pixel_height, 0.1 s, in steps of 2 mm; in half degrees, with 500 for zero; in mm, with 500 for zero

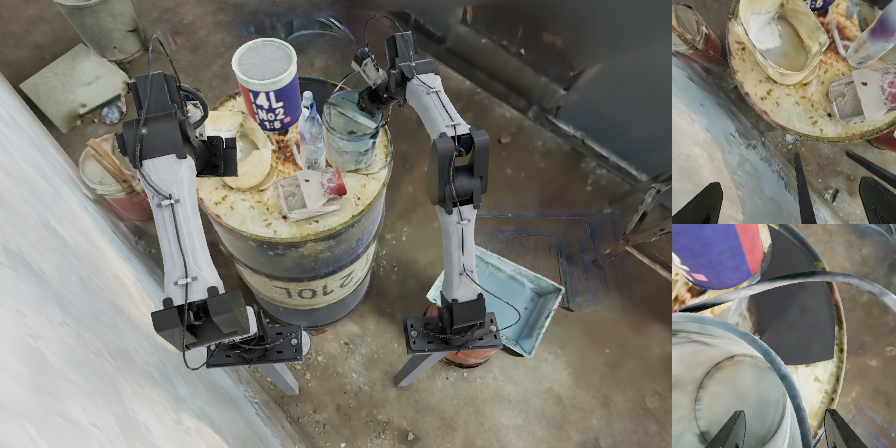R 79 796 777, -42 78 47, 74 -2 68, 52. L -245 628 459, -4 88 48, 100 1 6, 92. Camera 1816, 0 89 47, 100 1 0

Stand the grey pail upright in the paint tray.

R366101503500504500499
